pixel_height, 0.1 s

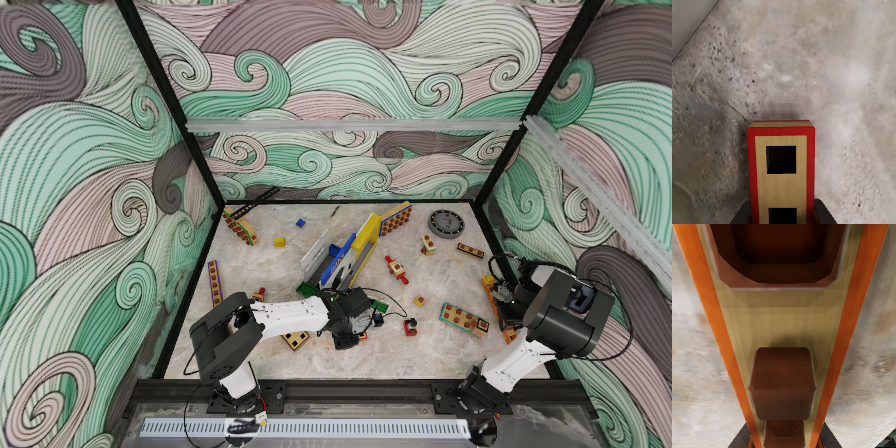R 532 859 300, 1 97 -26, 100 0 2, 31. L 34 846 270, 26 97 5, 19 0 -98, 31. Camera 876, -1 76 65, 100 1 0

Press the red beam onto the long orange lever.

R512324046500500500469 L350333060500499499469
